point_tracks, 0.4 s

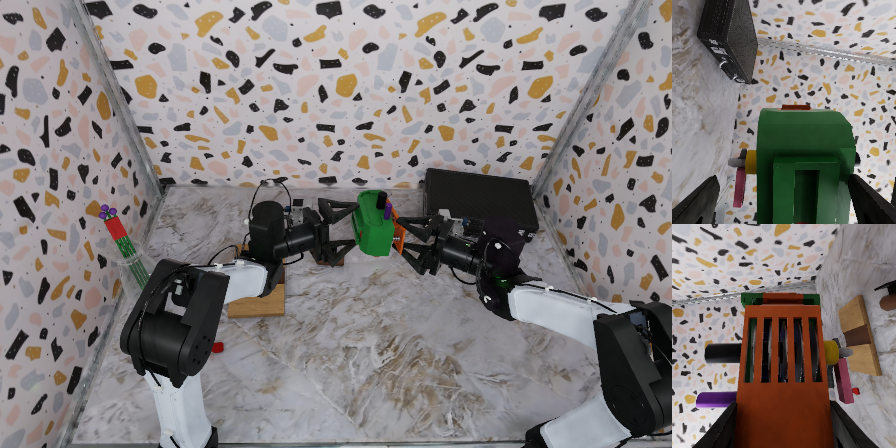R 136 19 802, -86 -33 37, -2 76 64, 62. L 33 3 838, 90 -28 33, -1 -78 -63, 97. Camera 848, 3 -66 -75
0: (461.6, 254.9, 0.757)
1: (405.8, 217.7, 0.776)
2: (400.7, 248.0, 0.829)
10: (298.5, 242.3, 0.798)
11: (352.0, 203.1, 0.801)
12: (351.3, 246.3, 0.874)

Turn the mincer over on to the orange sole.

0: (459.4, 257.6, 0.759)
1: (401.3, 230.3, 0.790)
2: (399.2, 245.6, 0.816)
10: (290.5, 244.0, 0.793)
11: (344.4, 204.2, 0.794)
12: (344.4, 247.8, 0.869)
